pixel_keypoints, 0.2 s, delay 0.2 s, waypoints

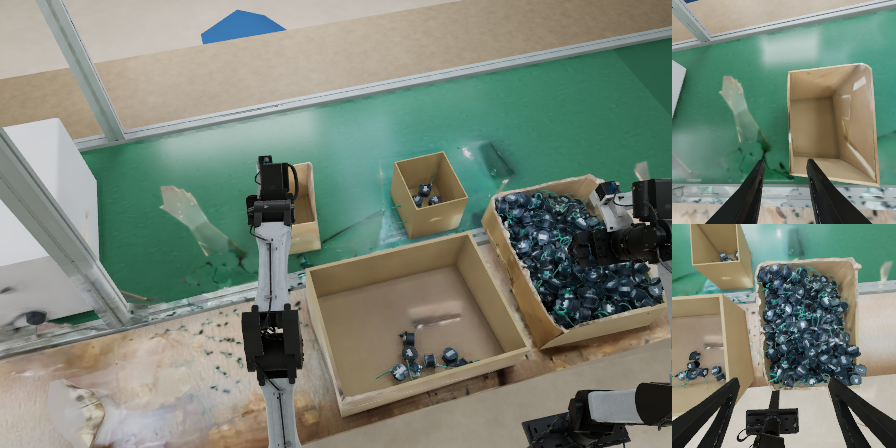R 507 44 1044, -8 9 99, 98 -15 10, 94. L -163 -40 1237, -25 -10 96, 96 -10 24, 45. Camera 1205, 0 -56 -83

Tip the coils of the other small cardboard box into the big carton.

R796528500729540500785527500 L440482482445471483420475485
